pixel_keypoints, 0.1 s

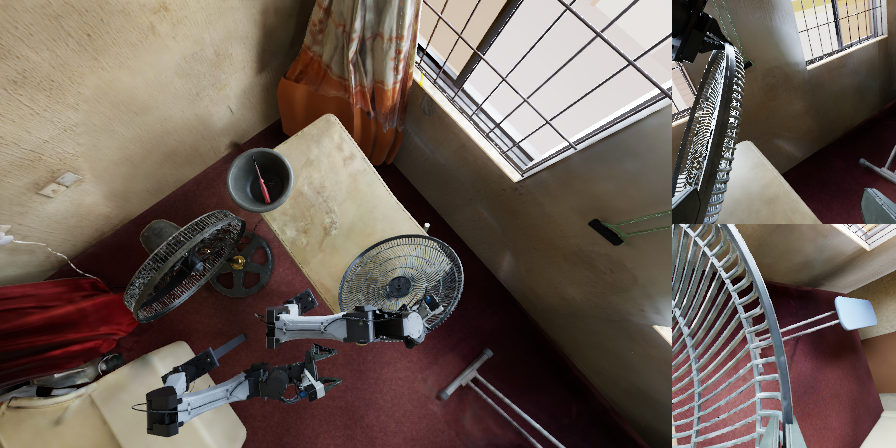R 262 304 790, 81 31 50, 28 55 -79, 5. L -1 442 845, 99 -14 5, 13 99 9, 92. Camera 1201, 1 -20 -98

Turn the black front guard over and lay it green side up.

R557671394594680368598687372 L462722501503738502498687503
